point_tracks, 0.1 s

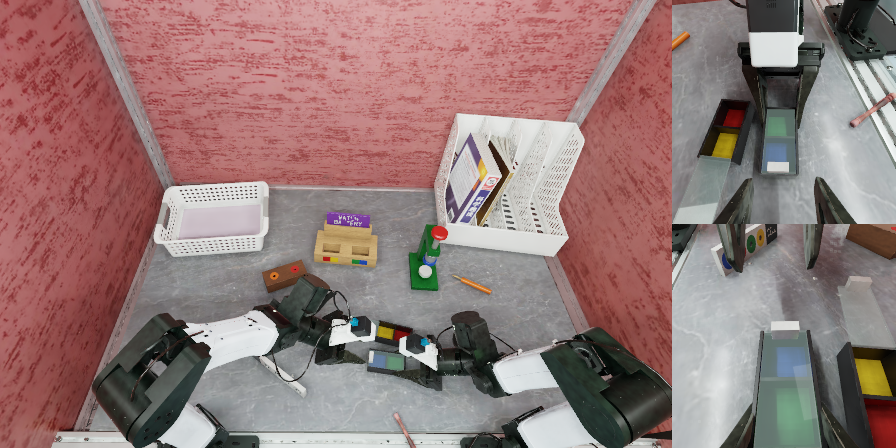R 144 318 864, -86 20 47, 15 -77 62, 44. L 51 269 815, 81 44 39, -13 78 -61, 44. Camera 884, 2 -64 -77
0: (452.5, 361.8, 0.808)
1: (398.8, 377.9, 0.844)
2: (400.2, 350.1, 0.883)
10: (313.3, 331.1, 0.768)
11: (358.6, 364.5, 0.795)
12: (361.2, 335.1, 0.835)

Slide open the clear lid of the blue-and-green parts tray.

0: (453.7, 365.7, 0.805)
1: (400.2, 373.3, 0.852)
2: (400.4, 364.3, 0.865)
10: (313.3, 334.1, 0.774)
11: (357.8, 367.9, 0.801)
12: (360.3, 338.7, 0.841)
